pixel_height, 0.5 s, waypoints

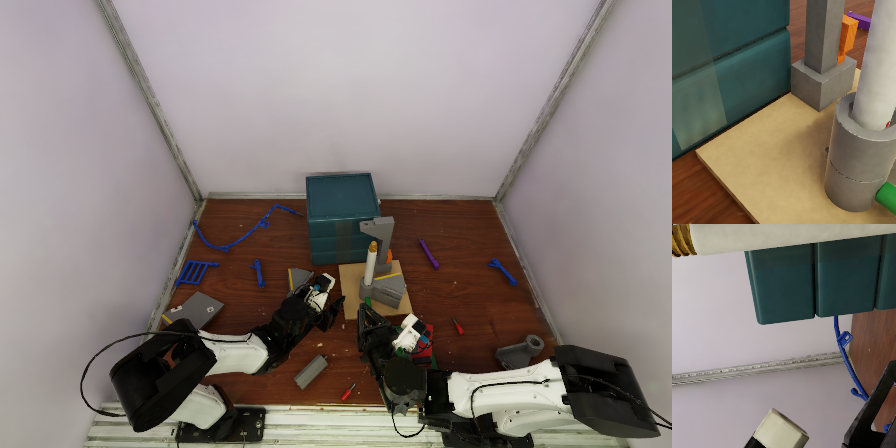R 64 666 302, -30 7 95, -9 99 -10, 21. L -11 765 400, 56 30 77, 80 2 -59, 63. Camera 874, 0 77 64, 100 0 0

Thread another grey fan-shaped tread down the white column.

R364312208500500500499 L307307082490447517501
